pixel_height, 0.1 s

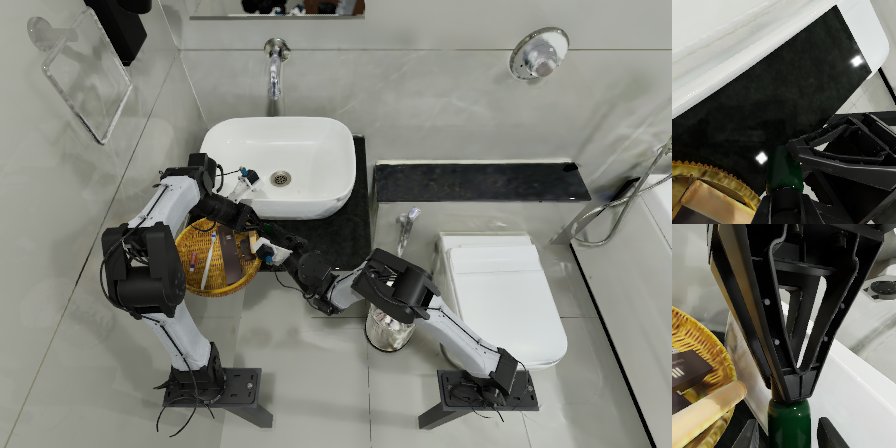R -180 799 513, -63 -12 76, 68 -57 47, 36. L -205 770 513, 60 79 12, 69 -43 -58, 17. Camera 905, -1 83 56, 100 1 0

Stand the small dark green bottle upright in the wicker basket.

R271233105501500499501 L258225135500500500485
